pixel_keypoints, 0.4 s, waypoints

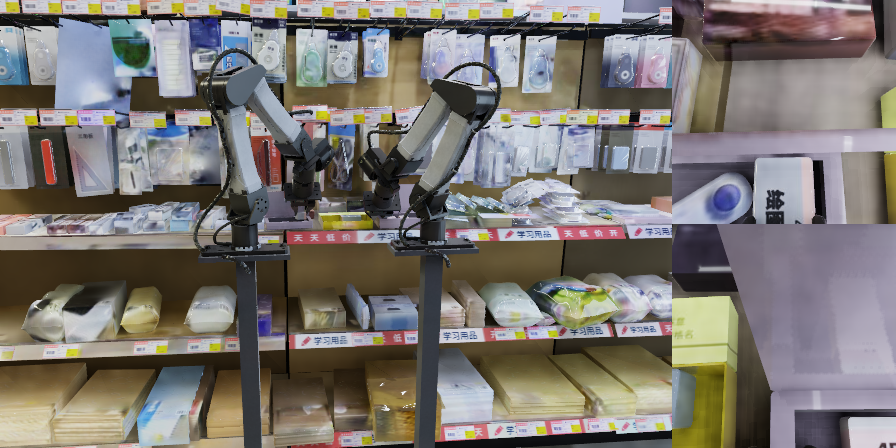R 122 -21 1494, -7 50 86, 100 -2 9, 20. L -101 -35 1469, -11 64 76, 98 -4 17, 25. Camera 329, 0 -98 -22

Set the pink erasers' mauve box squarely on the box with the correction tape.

R548455500537489500547489500 L468452494471489499458490500
